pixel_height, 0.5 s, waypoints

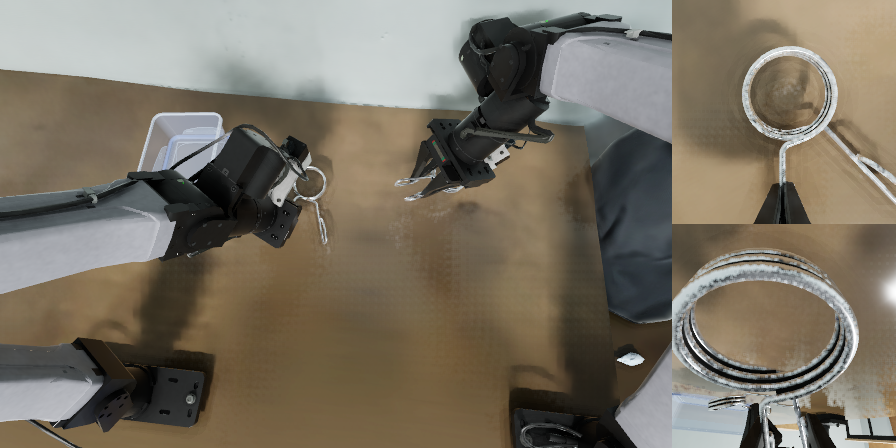R 110 489 273, -50 86 -13, 38 8 -92, 26. L -111 529 250, 23 88 42, 84 4 -54, 4. Camera 565, -5 92 39, 100 5 0

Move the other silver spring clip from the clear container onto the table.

R423184076500500500474 L289215025502499496496
